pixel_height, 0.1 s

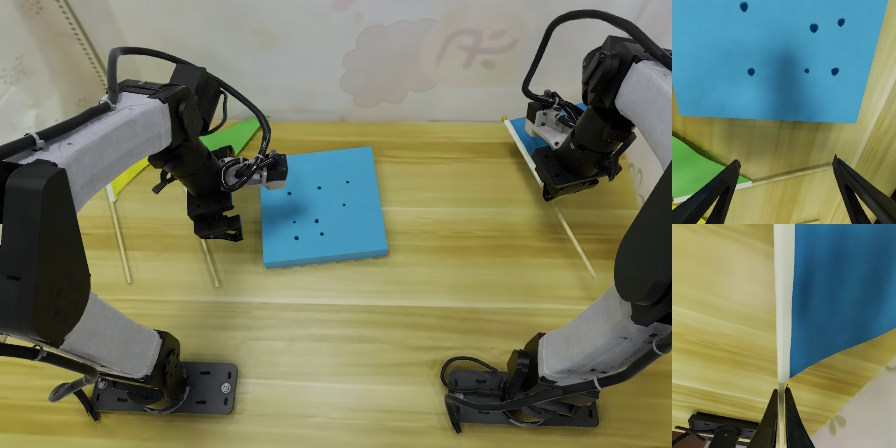R 317 629 355, -1 100 -1, 96 1 28, 5. L -170 654 344, 22 98 -2, 17 -5 -98, 91. Camera 715, -1 90 44, 100 1 0

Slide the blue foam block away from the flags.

R561186097501500499495 L235197072506505498501
